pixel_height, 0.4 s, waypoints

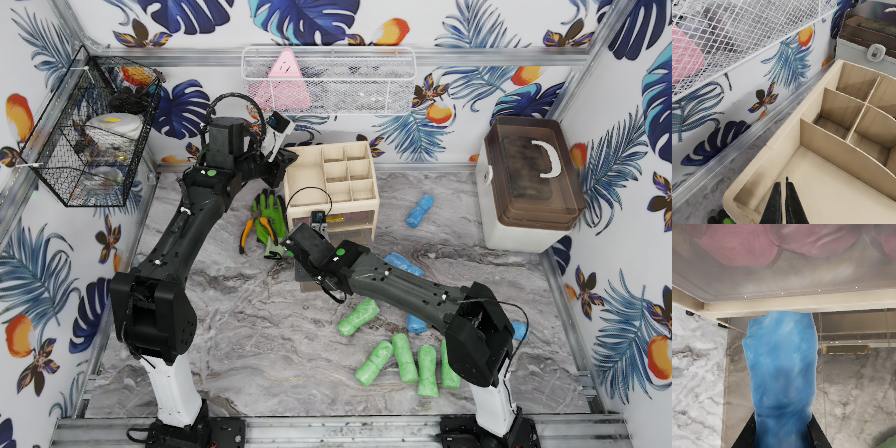R -45 805 435, -20 82 54, 98 16 12, 27. L -92 649 616, 64 44 63, 69 4 -72, 5. Camera 944, 1 83 56, 100 -1 0

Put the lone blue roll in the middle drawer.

R311261140501500503512 L292166270490498502501
